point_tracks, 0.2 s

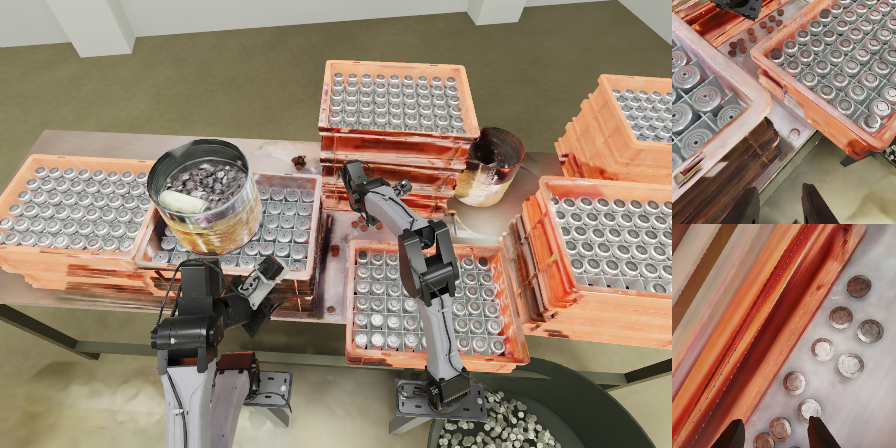R 137 -49 1080, 41 3 91, 46 86 -23, 40. L -118 144 737, 57 -7 82, 66 64 -40, 26. Camera 969, 1 -55 -83
0: (369.1, 204.2, 0.971)
1: (377.5, 198.8, 1.087)
2: (387.3, 216.0, 1.073)
10: (228.9, 311.7, 0.639)
11: (284.1, 304.0, 0.728)
12: (270.5, 287.6, 0.746)

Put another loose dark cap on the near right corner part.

0: (363.1, 213.9, 1.009)
1: (373.7, 210.2, 1.125)
2: (383.2, 226.8, 1.106)
10: (228.9, 311.7, 0.639)
11: (284.2, 304.1, 0.728)
12: (270.5, 287.6, 0.746)
